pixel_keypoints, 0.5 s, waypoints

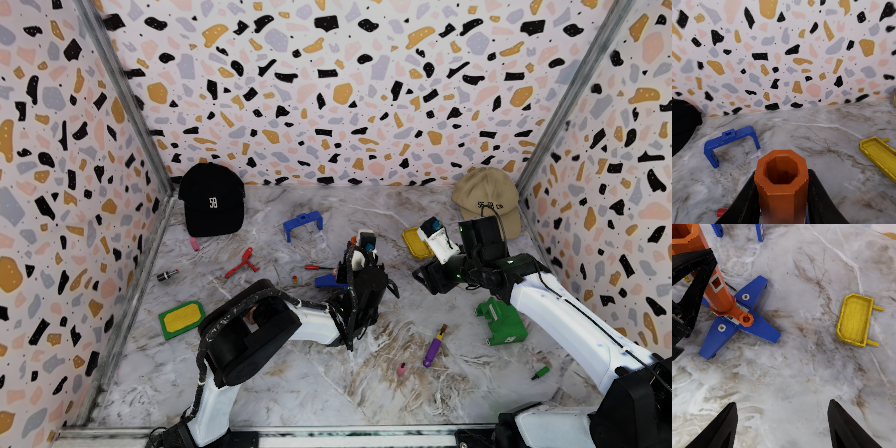R 209 100 839, -41 9 91, 80 -44 40, 63. L 50 55 883, -4 -69 72, 99 6 11, 32. Camera 867, 3 -65 -76

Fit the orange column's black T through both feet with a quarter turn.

R629567500577580498604551502 L525601500527534488511535492
